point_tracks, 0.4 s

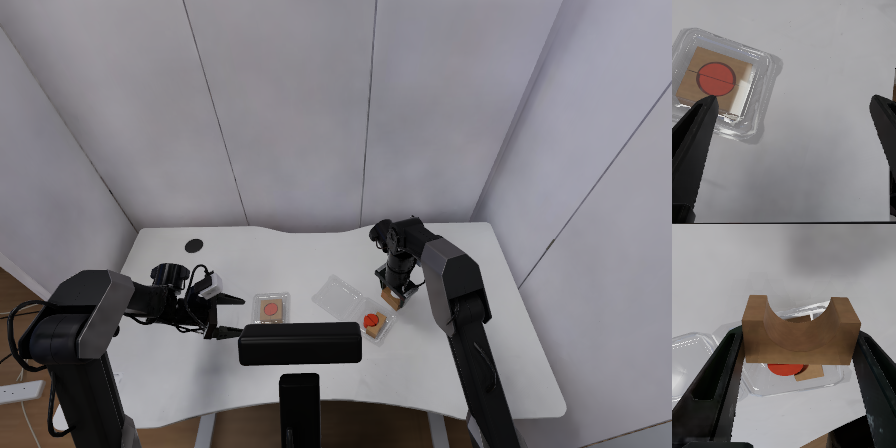R 150 188 902, 2 67 74, 62 57 -53, 59. L -225 220 814, 85 21 48, 31 54 -78, 88. Camera 891, 0 -66 -75
0: (398.4, 269.4, 0.813)
1: (382.5, 285.5, 0.923)
2: (404.0, 306.1, 0.881)
10: (187.8, 312.1, 0.756)
11: (243.5, 334.4, 0.772)
12: (239.2, 300.2, 0.856)

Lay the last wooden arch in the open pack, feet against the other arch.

0: (391.4, 272.6, 0.809)
1: (380.8, 287.7, 0.921)
2: (393.7, 310.4, 0.875)
10: (187.8, 312.1, 0.756)
11: (243.5, 334.5, 0.772)
12: (239.2, 300.2, 0.856)
